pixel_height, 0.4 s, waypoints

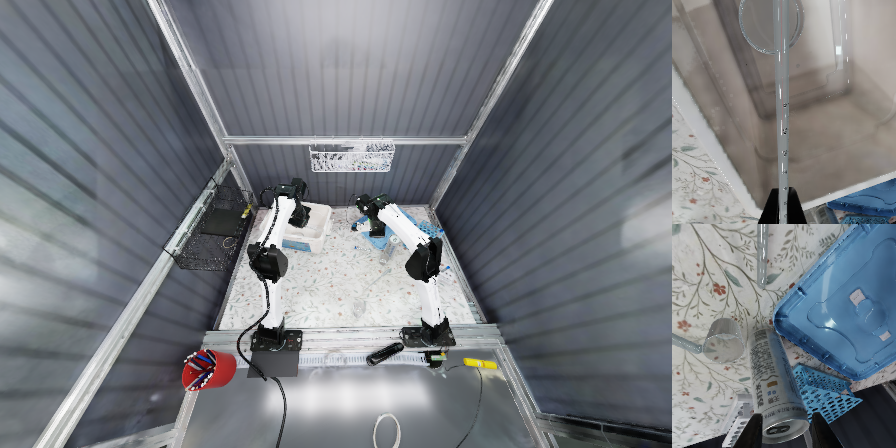R 200 719 527, 27 94 20, 12 -24 96, 30. L -149 678 550, 9 98 20, 42 -22 88, 4. Camera 902, 0 77 63, 100 0 0

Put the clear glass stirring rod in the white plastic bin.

R370237140496506506499 L301222214503496499496
